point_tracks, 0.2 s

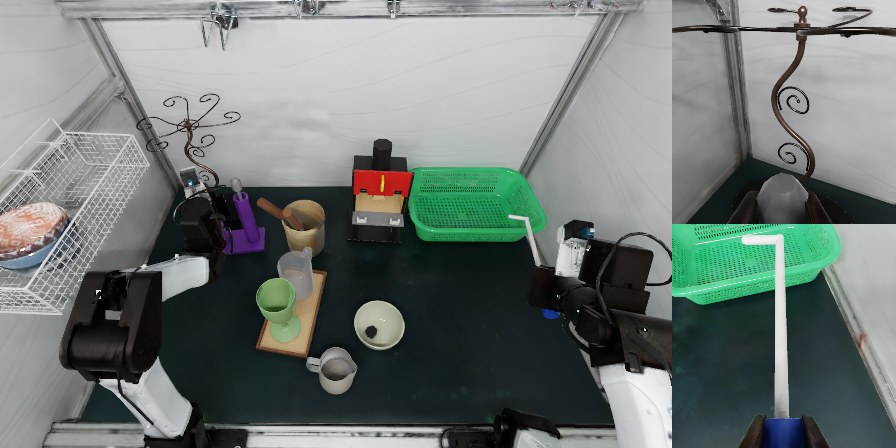R 385 100 608, 20 -11 97, 97 18 -17, 22. L -337 -87 815, -38 -70 60, 92 -29 24, 25. Camera 792, -1 -65 -76
0: (577.0, 300.1, 0.491)
1: (531.3, 275.7, 0.612)
2: (555.7, 280.5, 0.604)
10: (207.4, 222.7, 0.742)
11: (209.7, 186.7, 0.820)
12: (191.0, 191.6, 0.809)

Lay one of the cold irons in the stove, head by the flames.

0: (577.0, 300.1, 0.491)
1: (537.7, 276.9, 0.610)
2: (549.3, 279.2, 0.606)
10: (203.1, 214.2, 0.718)
11: (200.7, 179.8, 0.794)
12: (192.2, 182.0, 0.789)
